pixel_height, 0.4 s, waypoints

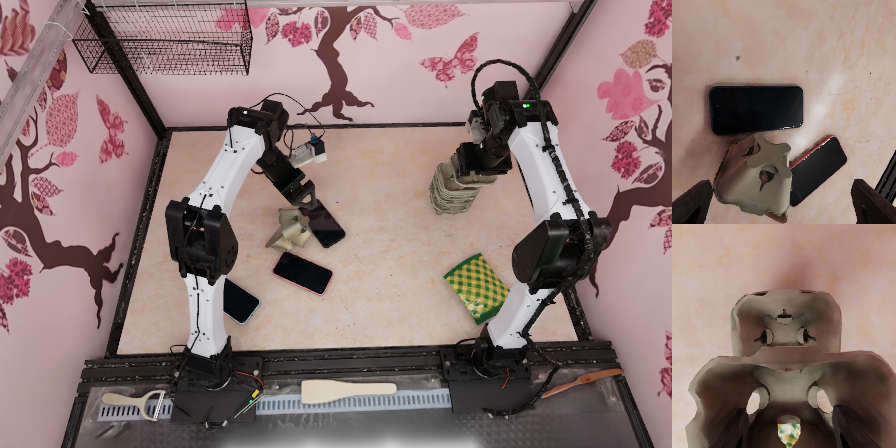R 324 704 539, -2 97 25, 100 0 6, 54. L -81 748 503, 42 90 -6, 54 -30 -79, 92. Camera 917, 0 87 49, 100 0 0

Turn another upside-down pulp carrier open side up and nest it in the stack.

R473175216498500500508 L297208135499534526501
